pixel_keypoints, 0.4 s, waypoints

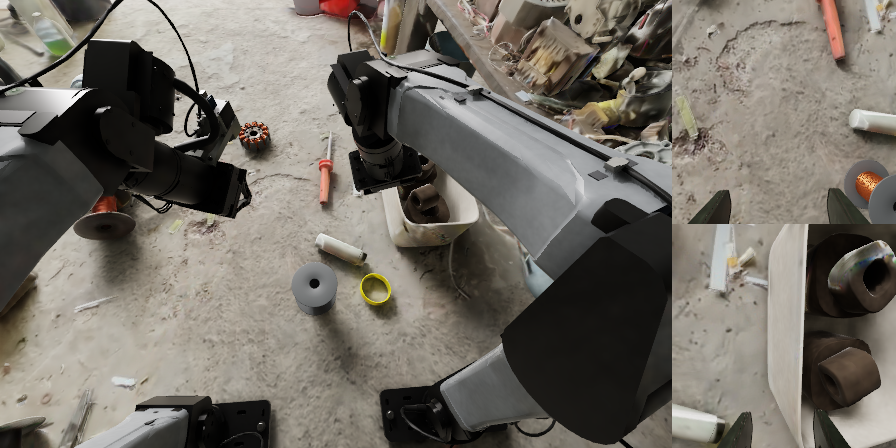R 95 -77 499, 26 19 95, 95 -23 -21, 37. L -167 -46 433, 16 8 98, 96 22 -17, 56. Camera 550, 3 -49 -87

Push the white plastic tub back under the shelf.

R543390499538436500565425499 L316417463397450487348436467
